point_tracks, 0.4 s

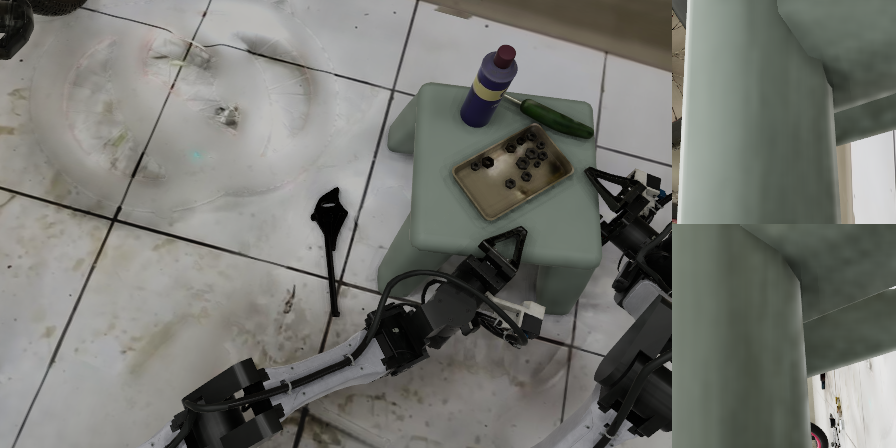R 387 -56 1041, -68 -69 24, -12 43 89, 90. L 258 34 981, 70 -62 35, -11 39 91, 90. Camera 1071, 8 -38 -92
0: (638.7, 241.4, 1.012)
1: (595.4, 171.6, 0.991)
2: (563.8, 204.8, 1.090)
10: (457.4, 299.6, 0.939)
11: (495.9, 259.2, 1.031)
12: (521.6, 232.6, 0.930)

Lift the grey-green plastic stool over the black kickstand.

0: (642.7, 241.1, 1.001)
1: (599.0, 170.8, 0.978)
2: (568.1, 202.3, 1.080)
10: (457.1, 300.8, 0.933)
11: (496.7, 259.9, 1.025)
12: (522.0, 233.3, 0.923)
